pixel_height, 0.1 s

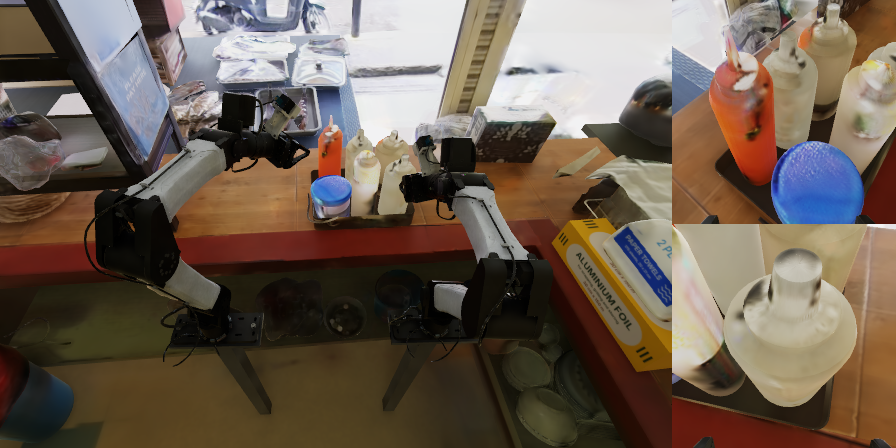R 214 600 645, -23 65 73, 96 2 29, 72. L -88 519 691, 65 48 59, 67 0 -74, 62. Camera 796, 1 76 65, 100 -1 0

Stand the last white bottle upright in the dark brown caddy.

R421175253512497502501 L298147277500500500501
